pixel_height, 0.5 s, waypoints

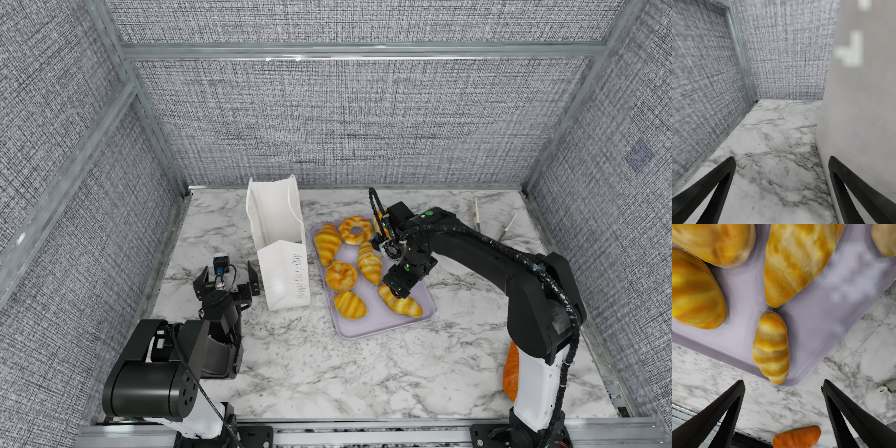R 173 786 448, -1 100 7, 69 -5 72, 81. L -262 746 464, -21 14 97, 98 8 20, 93. Camera 880, 0 78 63, 100 0 0

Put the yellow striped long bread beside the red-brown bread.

R402286090492485498500 L228268134
